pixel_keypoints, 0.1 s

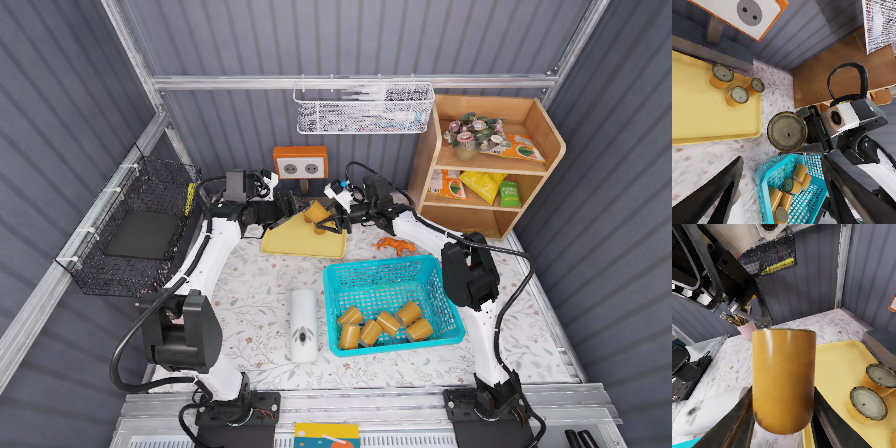R -45 -11 881, -97 16 18, 6 -58 82, 47. L -107 -37 822, 65 -8 75, 68 -37 -63, 77. Camera 873, -1 -63 -77

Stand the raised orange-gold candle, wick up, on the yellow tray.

R525483497485497518485491476 L423483492473469489450492496
